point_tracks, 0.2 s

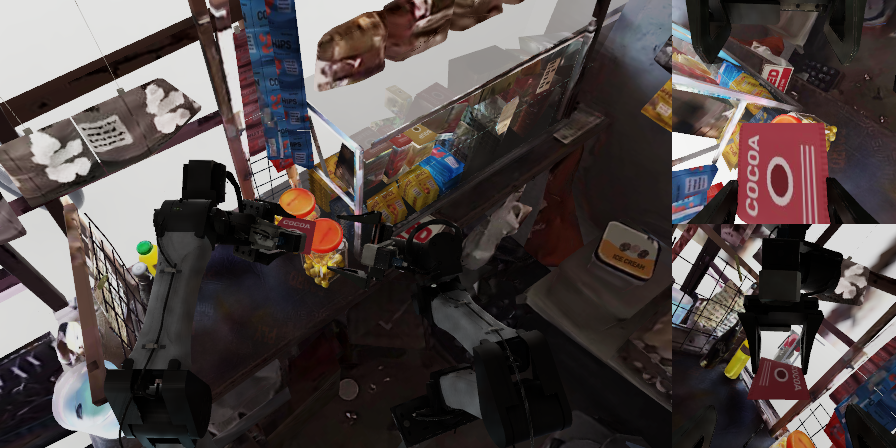R 3 34 800, -98 -19 -3, 19 -98 -8, 92. L -93 18 826, 68 9 73, -18 98 5, 63. Camera 970, -1 -56 -83
0: (402.6, 255.0, 0.804)
1: (332.1, 272.8, 0.805)
2: (343.7, 212.6, 0.796)
10: (231.7, 228.2, 0.739)
11: (282.4, 255.3, 0.828)
12: (290.3, 212.0, 0.824)

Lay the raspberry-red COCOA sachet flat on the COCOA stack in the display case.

0: (402.6, 255.1, 0.804)
1: (332.1, 272.9, 0.805)
2: (343.8, 212.6, 0.796)
10: (230.6, 227.9, 0.726)
11: (282.8, 252.2, 0.816)
12: (290.2, 212.1, 0.810)
